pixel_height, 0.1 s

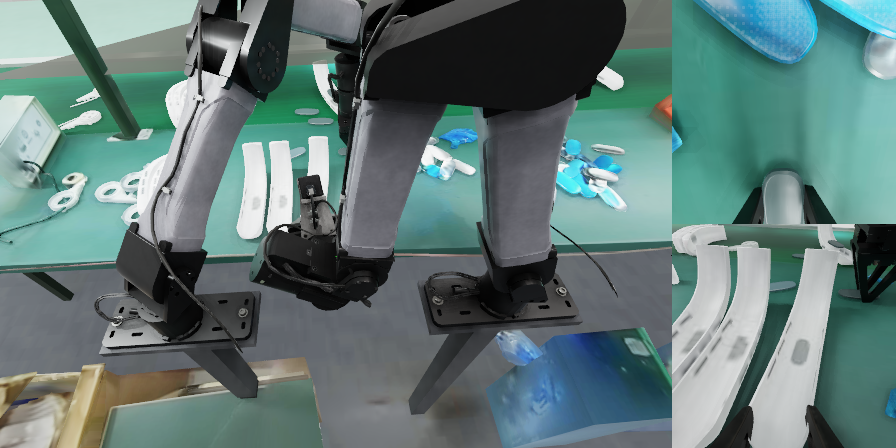R -55 433 368, -20 34 92, 98 -1 22, 38. L 31 444 586, 8 100 -2, 3 -2 -100, 27. Camera 458, -3 77 64, 100 3 0

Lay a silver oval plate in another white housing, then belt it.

R313221025500500500462 L364140059501483498485
